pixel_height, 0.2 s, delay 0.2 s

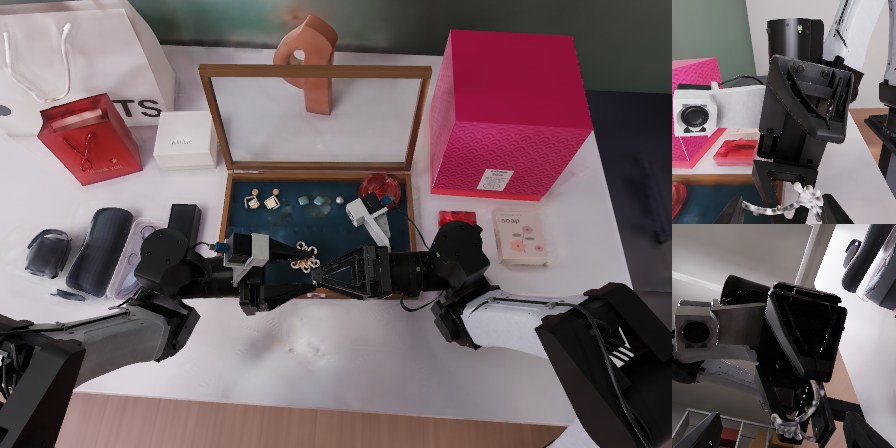R -21 622 254, -100 -2 -7, -4 96 28, 74. L -42 628 265, 100 1 7, 7 7 -99, 46. Camera 807, 0 88 48, 100 0 0

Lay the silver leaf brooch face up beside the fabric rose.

R319277178498501498501 L307271180500500500494
